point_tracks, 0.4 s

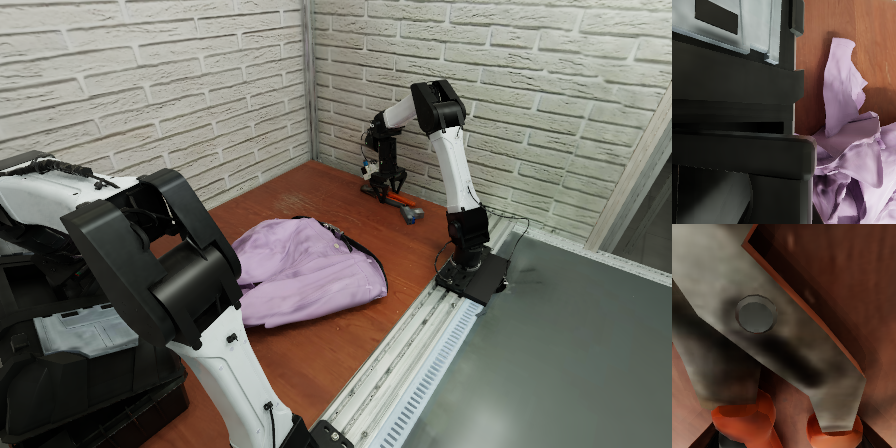R 178 -96 1160, 10 87 48, 74 -39 54, 67. L -398 65 593, -9 37 92, 61 -71 35, 21. Camera 606, 0 -82 -58
0: (387.8, 161.5, 1.103)
1: (380.2, 200.2, 1.137)
2: (397.3, 191.2, 1.184)
10: (59.8, 239.2, 0.482)
11: (114.8, 253.2, 0.600)
12: (94.7, 271.1, 0.586)

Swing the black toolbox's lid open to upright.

0: (387.9, 161.5, 1.103)
1: (384.4, 198.0, 1.148)
2: (393.5, 193.2, 1.173)
10: (75.7, 220.6, 0.483)
11: (98.7, 259.0, 0.579)
12: (86.3, 266.0, 0.566)
